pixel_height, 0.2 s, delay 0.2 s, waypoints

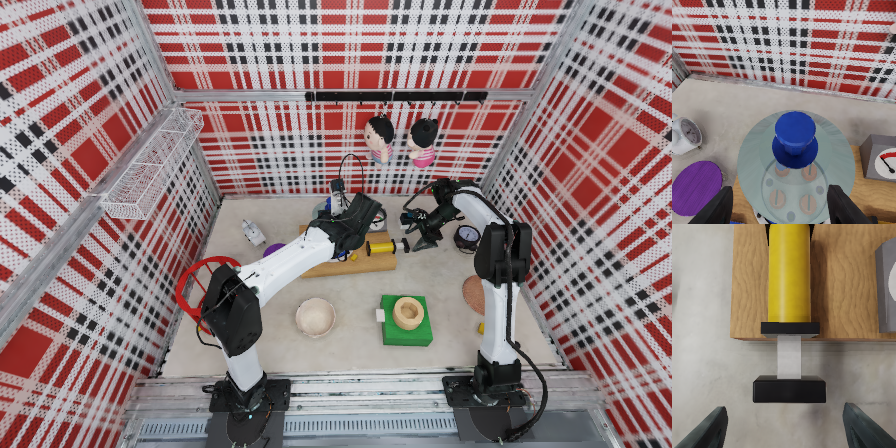R 266 737 578, -52 85 -6, -13 0 99, 75. L -6 571 545, -25 46 85, 97 5 25, 62. Camera 837, 0 75 66, 100 -1 0

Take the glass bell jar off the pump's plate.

R412240101500500501501 L334208271504498496501
